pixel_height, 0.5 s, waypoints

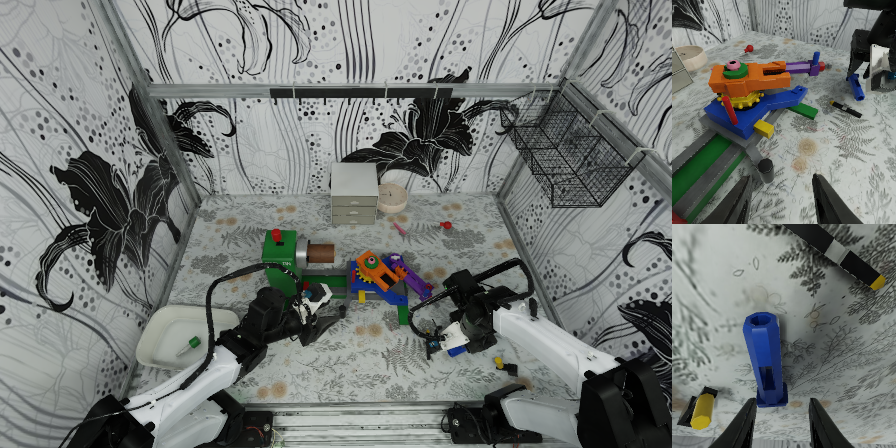R 338 824 316, 20 97 13, -34 -6 94, 41. L -16 737 343, 81 39 44, 49 -2 -87, 43. Camera 884, 0 77 64, 100 0 0

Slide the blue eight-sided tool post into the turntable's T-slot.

R471339057495495494499 L330312152503501497501
